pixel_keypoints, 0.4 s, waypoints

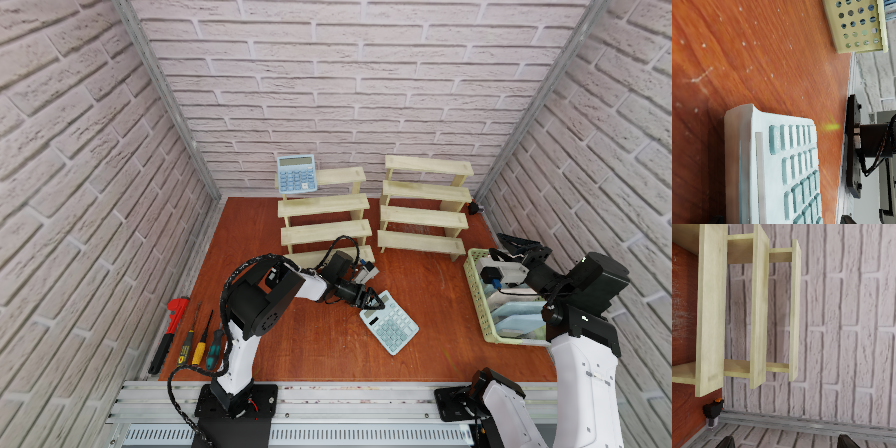R 395 49 608, -32 -58 75, 1 -80 -61, 45. L 129 254 779, 88 45 14, 27 -24 -93, 55. Camera 799, 1 -63 -78

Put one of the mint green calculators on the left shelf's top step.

R707585500654546504667513496 L511608495550632496537630505
